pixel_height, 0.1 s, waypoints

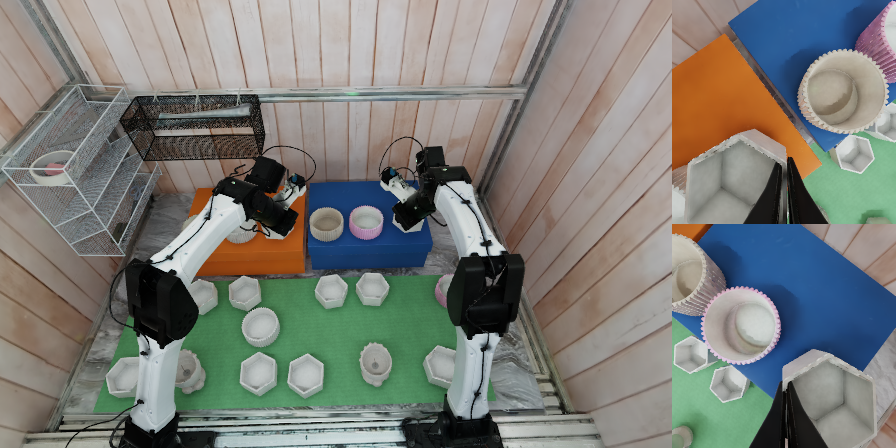R 156 705 605, -31 88 36, 77 1 64, 4. L -134 712 594, 27 88 40, 82 1 -58, 4. Camera 885, -1 77 64, 100 1 0

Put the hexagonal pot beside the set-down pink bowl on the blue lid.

R400221162498502499496 L291227157502502497496
